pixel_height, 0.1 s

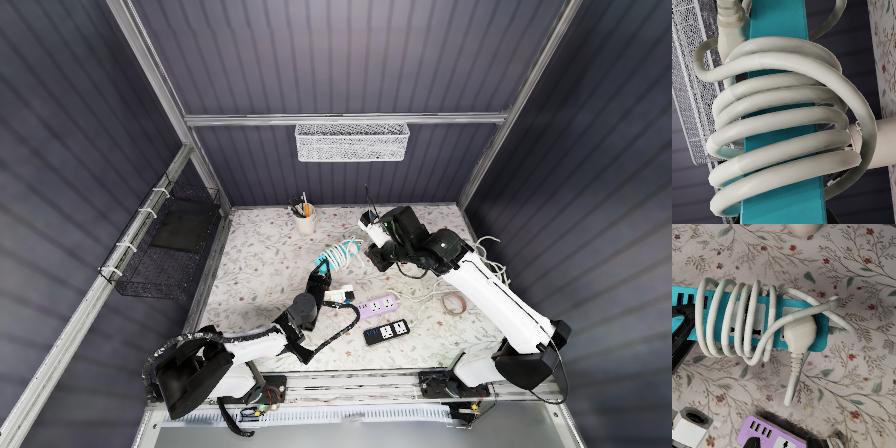R 96 596 380, -43 77 47, 75 1 66, 22. L -41 700 393, 25 1 97, -21 98 4, 31. Camera 912, 0 78 63, 100 1 0

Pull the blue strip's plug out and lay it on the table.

R373251317499505498501 L326263239508504491469
